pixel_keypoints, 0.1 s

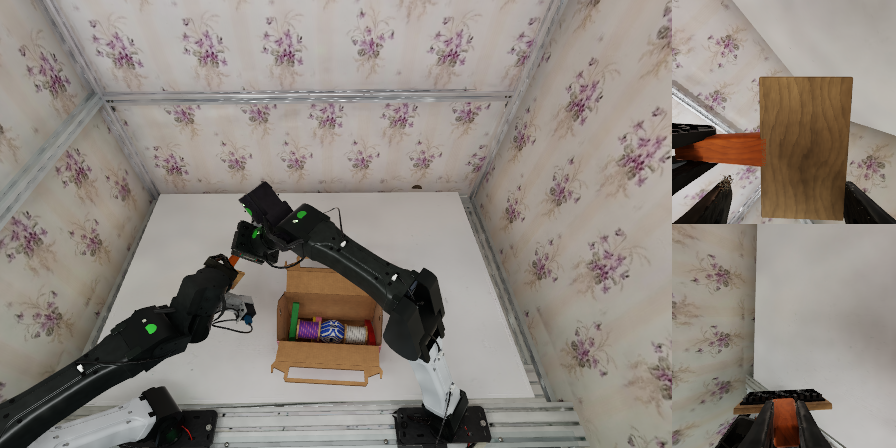R -221 63 765, -69 28 66, 71 37 59, 16. L -274 104 750, -14 -42 90, -64 73 24, 76. Camera 885, 1 -65 -76

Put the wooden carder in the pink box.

R434519490399537496407541484 L365621499363594499389545498
